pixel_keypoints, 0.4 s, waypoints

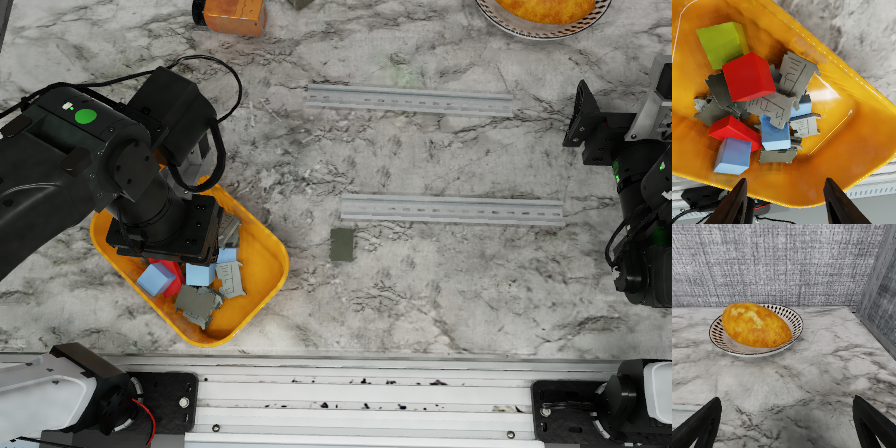R 346 -160 665, 6 -88 47, 100 3 -7, 92. L -169 30 637, 8 39 92, 98 12 -14, 54. Camera 712, -5 -30 -95

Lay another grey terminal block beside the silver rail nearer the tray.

R805426500 L334547474384615487319578474
